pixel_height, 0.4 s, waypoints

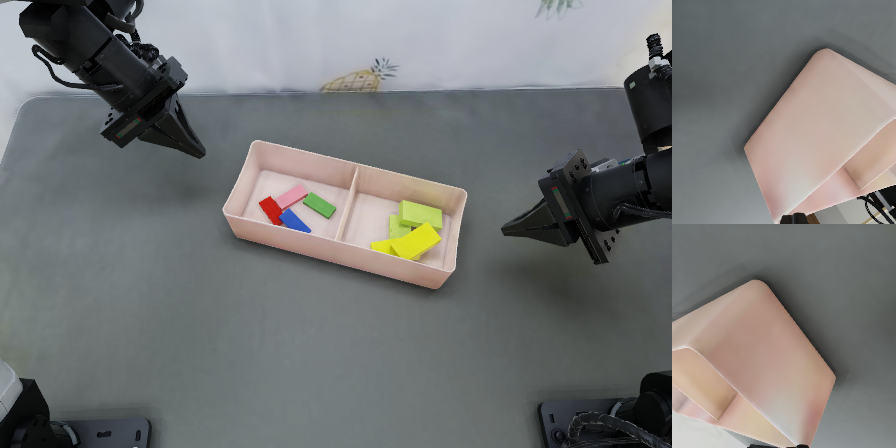R 208 454 224, -60 80 10, 50 46 -73, 0. L -160 454 327, 56 80 -23, 81 -46 37, 0. Camera 549, 2 89 45, 100 -2 0

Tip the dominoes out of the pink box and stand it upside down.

R496241062499500499500 L209167063500501500500
